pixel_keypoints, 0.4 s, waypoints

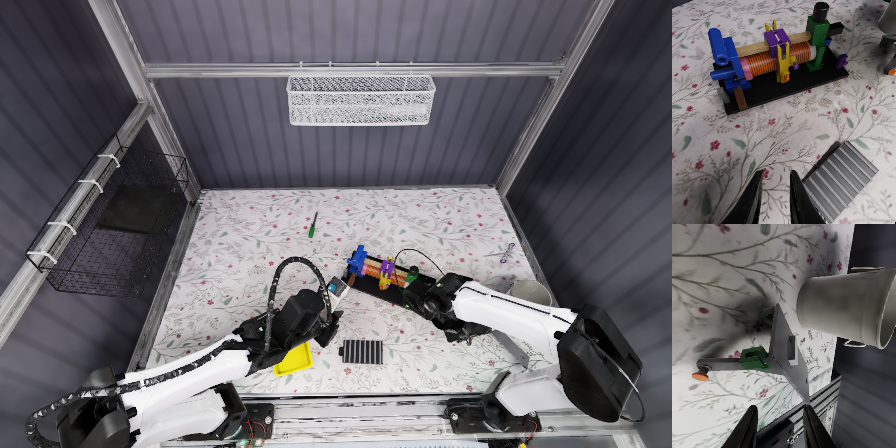R 344 249 792, 65 31 69, 74 -47 -48, 36. L -1 211 781, 55 -5 83, 71 55 -44, 21. Camera 872, 0 -63 -78

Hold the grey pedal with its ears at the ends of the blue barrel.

R633684493646683491662664495 L469653500506638500494622500
